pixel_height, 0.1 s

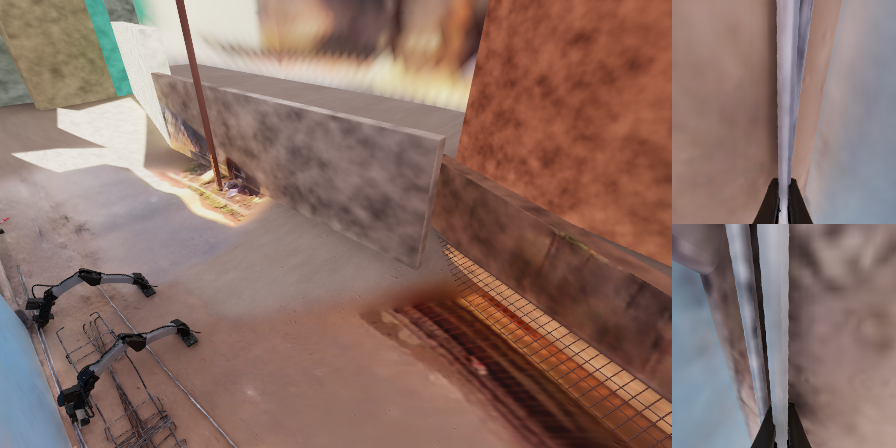R -1940 1738 1423, -35 85 -40, 59 53 61, 8. L -1326 1739 846, -37 84 -39, -55 -53 -64, 8. Camera 1760, 0 54 84, 100 0 0

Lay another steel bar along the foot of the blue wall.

R040329017500499503492 L075422012499501500492
